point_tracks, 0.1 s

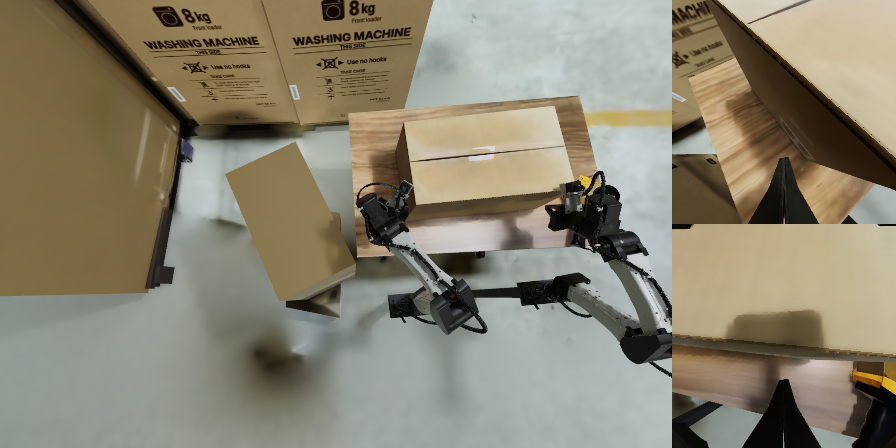R 680 -51 1032, -15 -42 89, 98 -19 8, 0. L 202 -75 1057, 43 -50 75, 85 51 -15, 0. Camera 1193, -5 -22 -97
0: (580.0, 223.7, 0.925)
1: (545.9, 208.6, 1.031)
2: (551.7, 207.4, 1.033)
10: (386.3, 218.8, 0.967)
11: (400.4, 202.5, 1.056)
12: (395.1, 199.5, 1.059)

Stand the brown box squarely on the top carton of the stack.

0: (580.9, 223.8, 0.921)
1: (547.1, 207.2, 1.025)
2: (552.9, 206.0, 1.027)
10: (387.4, 218.5, 0.969)
11: (403.3, 202.2, 1.055)
12: (398.0, 199.1, 1.058)
